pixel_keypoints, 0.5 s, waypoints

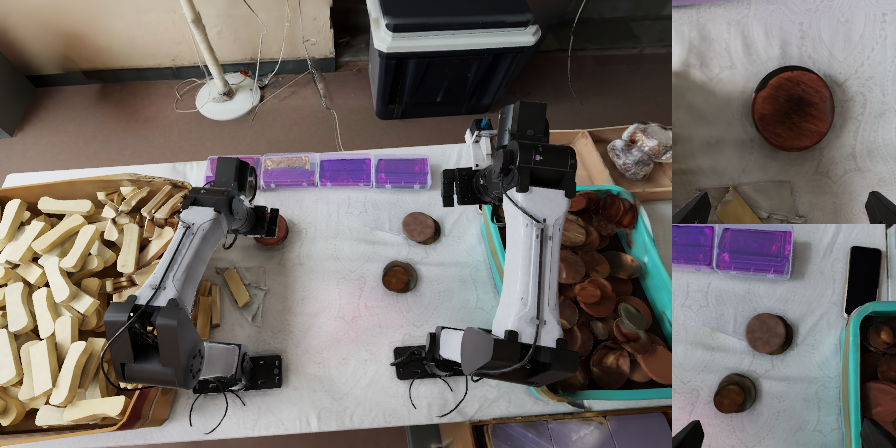R 259 -64 684, 0 3 100, 100 -5 0, 95. L -195 3 836, 5 15 99, 100 6 -6, 95. Camera 872, -2 -47 -88

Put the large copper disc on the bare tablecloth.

R660437500 L417510621452522604411517604
